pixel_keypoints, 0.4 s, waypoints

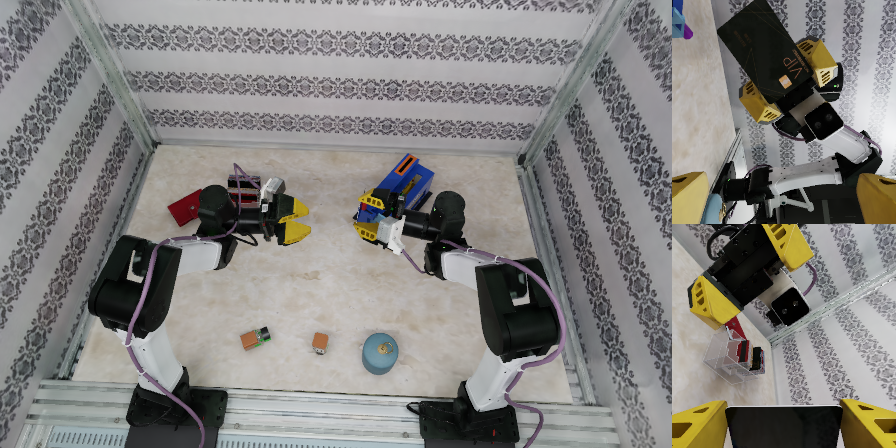R 54 -25 881, -97 -22 13, 14 -89 -44, 53. L -67 -6 874, 100 1 0, 0 -48 -88, 74. Camera 954, 1 -53 -85

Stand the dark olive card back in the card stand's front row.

R557545463499551463499525437 L411502502465485499468522501
